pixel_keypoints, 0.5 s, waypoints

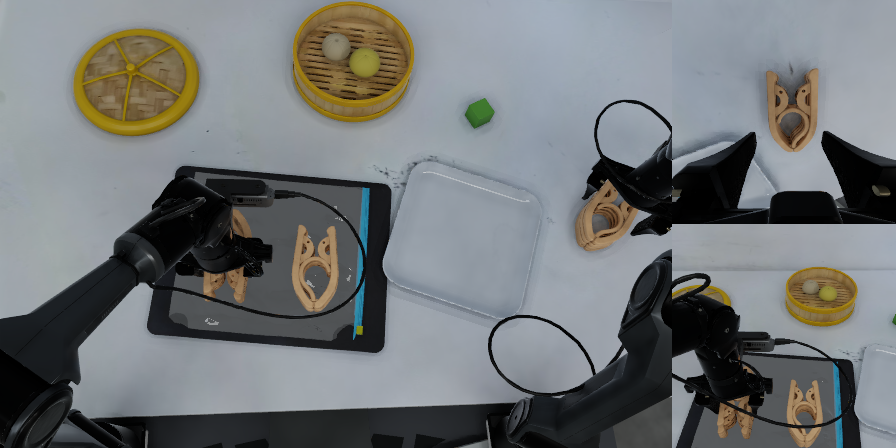R 438 -22 923, -9 36 93, 76 62 -17, 84. L -160 63 848, -3 36 93, -100 -2 -3, 63. Camera 901, 5 -35 -94

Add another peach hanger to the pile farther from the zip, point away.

R823432505750451507809513504 L375526503361566502413568504
